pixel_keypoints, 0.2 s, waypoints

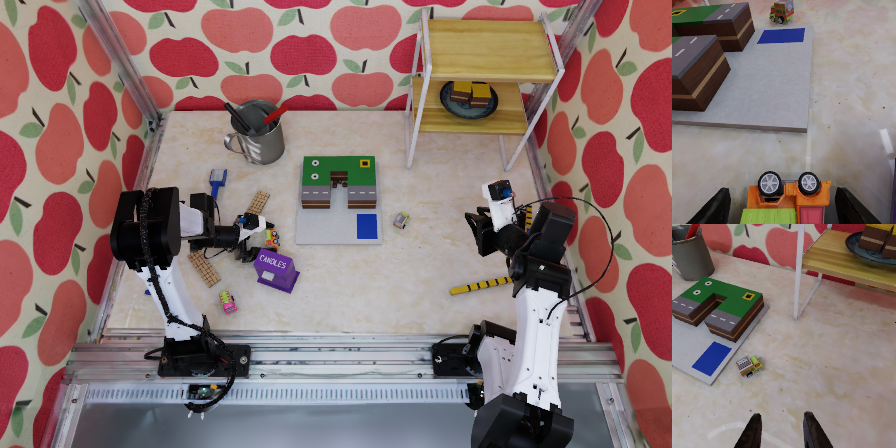R 296 -19 867, -36 -47 81, 91 -37 19, 28. L -171 38 1068, 91 4 42, 14 91 -39, 69. Camera 968, -1 -48 -87

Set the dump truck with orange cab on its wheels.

R679529500628493499649479501 L389521501436545503435502500
